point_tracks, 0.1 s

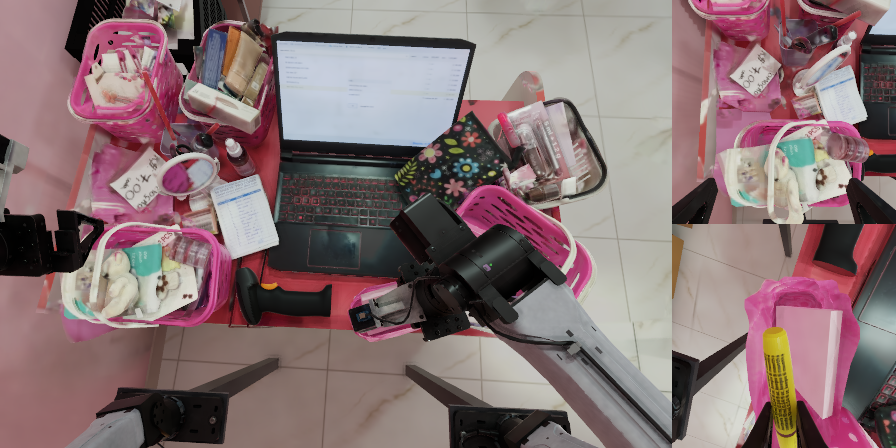R 117 129 554, -14 40 91, -28 -90 35, 18. L -350 3 454, 3 -21 98, 100 4 -2, 95. Camera 735, -2 -28 -96
0: (444.5, 290.1, 0.446)
1: (416.4, 320.3, 0.548)
2: (407.8, 296.1, 0.561)
10: (-42.9, 253.8, 0.337)
11: (102.7, 228.1, 0.453)
12: (13.6, 224.7, 0.456)

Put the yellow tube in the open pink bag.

0: (442.5, 291.3, 0.442)
1: (413.4, 320.1, 0.545)
2: (405.2, 297.7, 0.557)
